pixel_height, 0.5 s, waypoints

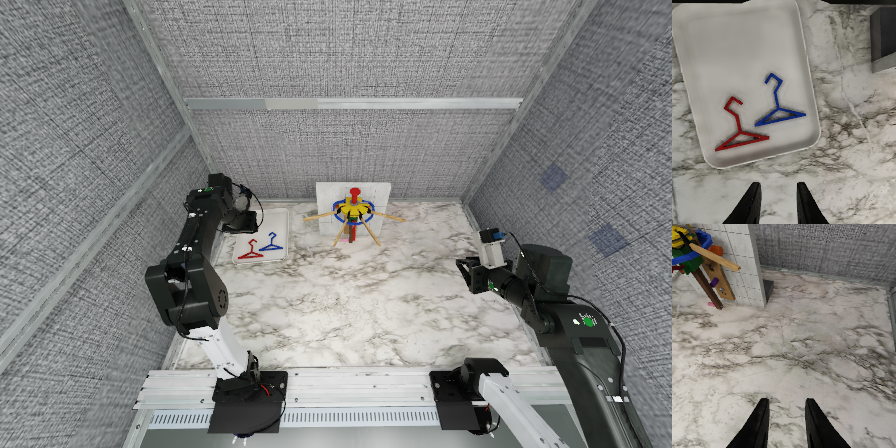R 339 521 304, -19 58 79, 97 0 24, 27. L -289 613 488, 14 92 36, 99 -12 -9, 27. Camera 796, 0 77 64, 100 0 0

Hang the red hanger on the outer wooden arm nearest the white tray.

R464262275500500500499 L248241073457481512499
